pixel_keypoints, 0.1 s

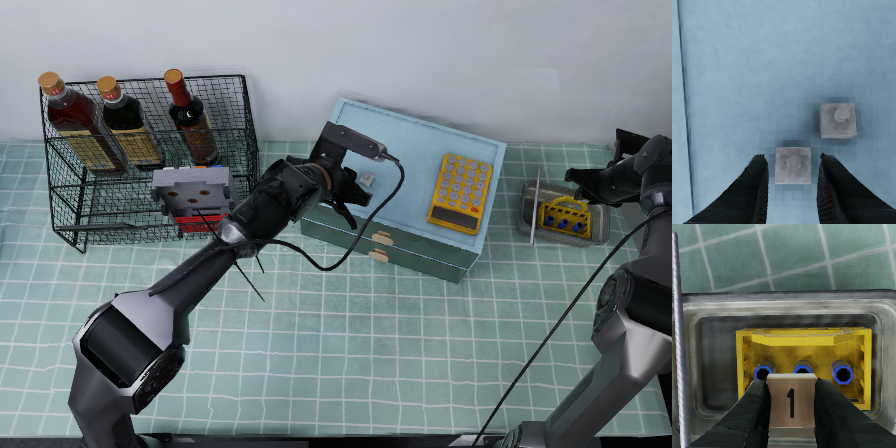R 464 -54 932, -3 18 98, 96 29 -2, 19. L 8 -80 835, 30 -17 94, 87 45 -20, 19. Camera 937, 1 -43 -90

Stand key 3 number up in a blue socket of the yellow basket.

R790448524749475520763480518 L481437499517436498494419499
